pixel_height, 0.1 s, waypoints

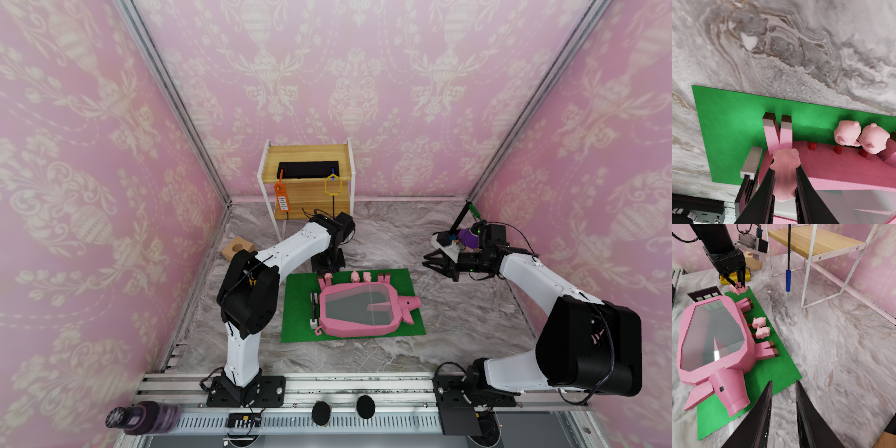R 290 643 376, -77 54 35, 43 2 90, 25. L -30 703 371, -4 100 4, 98 3 19, 18. Camera 797, 0 77 63, 100 0 0

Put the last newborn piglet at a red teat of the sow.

R428261154500500500500 L337269093499506498498
